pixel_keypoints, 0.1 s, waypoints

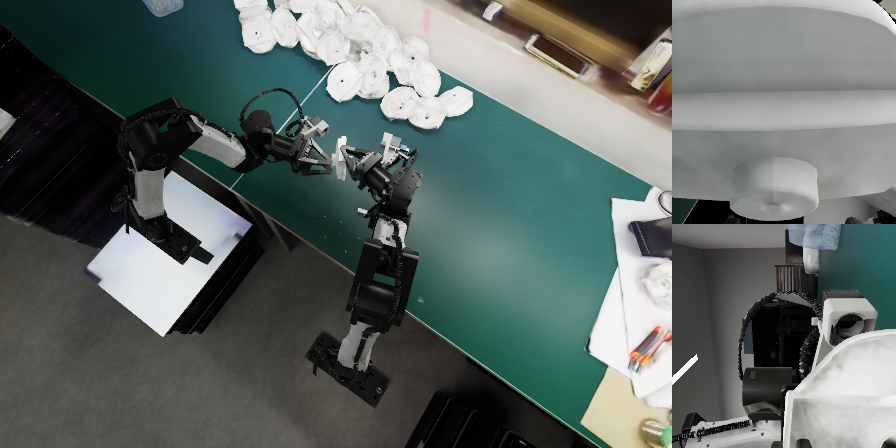R 22 -176 864, -71 -67 20, -1 29 96, 6. L -21 -146 901, 92 38 -12, 0 -29 -96, 44. Camera 970, -1 -29 -96

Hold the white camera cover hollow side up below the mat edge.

R547441499509391502509396494 L448385506490398505491417512
